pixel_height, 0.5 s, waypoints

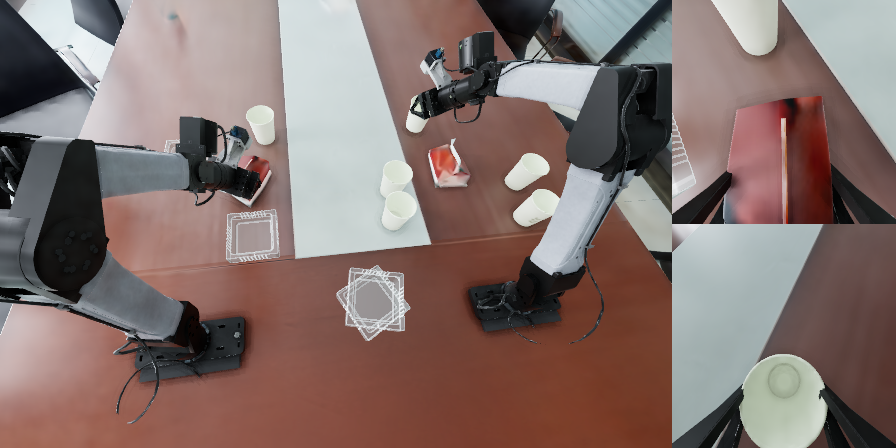R 284 509 640, -33 76 56, 86 0 51, 69. L -204 571 406, 20 82 53, 93 1 -37, 79. Camera 597, 6 89 44, 100 -6 0

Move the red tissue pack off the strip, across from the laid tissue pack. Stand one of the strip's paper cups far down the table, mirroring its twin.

R423110077499499500499 L246180020500502499490
